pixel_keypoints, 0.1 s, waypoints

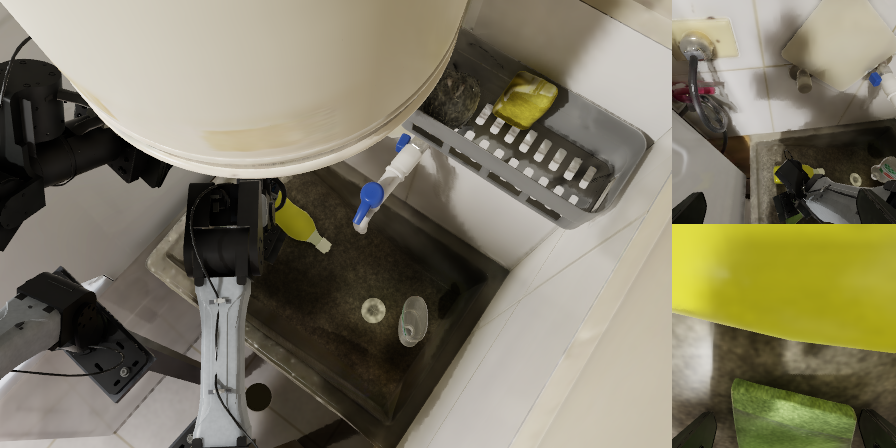R -186 34 1219, -24 22 94, 89 44 13, 88. L -212 -133 723, 56 -41 72, 74 64 -21, 92. Camera 1124, 0 -32 -95

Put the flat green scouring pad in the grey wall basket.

R417507506390509506433538506 L244384500
